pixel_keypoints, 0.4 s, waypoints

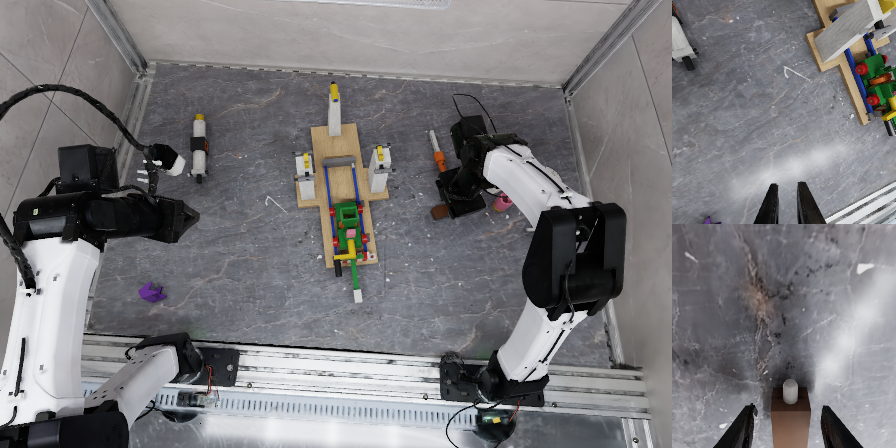R 262 -42 872, -2 34 94, 32 90 -31, 47. L -261 -13 674, 36 -4 93, 92 17 -35, 13. Camera 829, 1 -34 -94

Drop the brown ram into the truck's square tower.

R629444515606456514619498512 L295493500360491501348488498
